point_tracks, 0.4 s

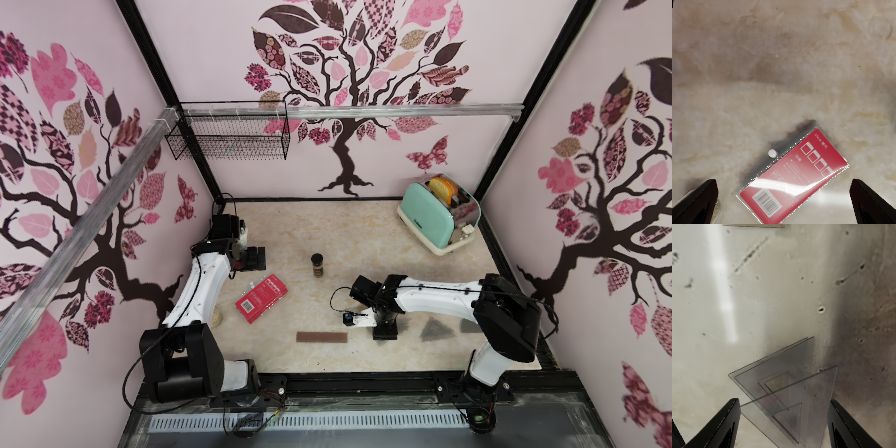R 138 320 831, 2 64 76, -1 -76 64, 60. L -277 118 840, -4 23 97, 100 -8 6, 92. Camera 881, -1 -64 -76
0: (385.5, 312.6, 0.740)
1: (382.3, 341.5, 0.806)
2: (379.2, 315.2, 0.857)
10: (234.3, 258.1, 0.723)
11: (265.1, 260.5, 0.843)
12: (228.6, 263.7, 0.836)

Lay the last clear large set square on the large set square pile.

0: (384.5, 315.3, 0.752)
1: (381.2, 342.9, 0.819)
2: (378.6, 318.4, 0.868)
10: (234.3, 258.1, 0.723)
11: (265.1, 260.6, 0.843)
12: (228.6, 263.7, 0.836)
